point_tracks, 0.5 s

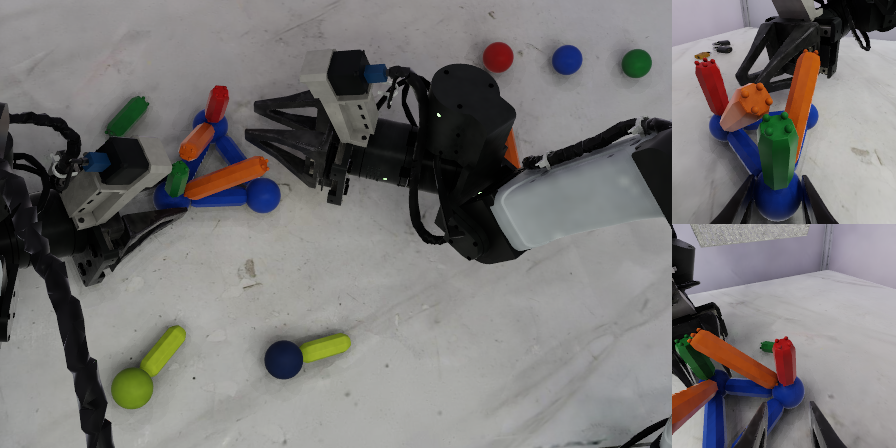R -68 -93 773, -97 -23 4, 22 -85 48, 29. L -152 -24 751, 77 -23 60, 44 87 -22, 33. Camera 728, 27 -36 -89
0: (389.7, 152.1, 0.768)
1: (255.1, 144.7, 0.761)
2: (269.1, 102.0, 0.785)
10: (33.7, 229.4, 0.679)
11: (177.4, 223.4, 0.746)
12: (153.9, 172.0, 0.757)

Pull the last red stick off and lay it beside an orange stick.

0: (391.7, 143.5, 0.757)
1: (255.2, 131.9, 0.745)
2: (269.8, 87.2, 0.767)
10: (31.2, 228.7, 0.679)
11: (166.0, 203.6, 0.750)
12: (156.5, 184.5, 0.754)
